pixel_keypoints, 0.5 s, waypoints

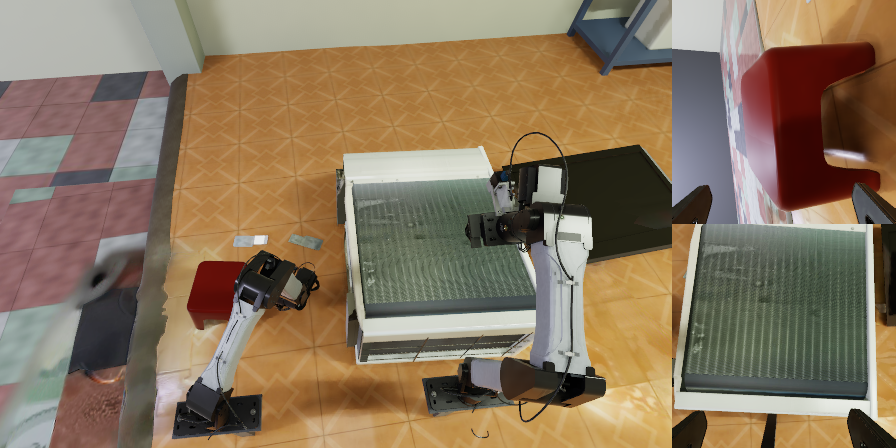R 338 12 788, -3 6 100, 99 -10 4, 92. L -261 226 1233, -79 -9 60, 46 57 68, 92. Camera 1319, -2 -56 -83

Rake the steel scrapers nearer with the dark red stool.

L443613551424611538409591535
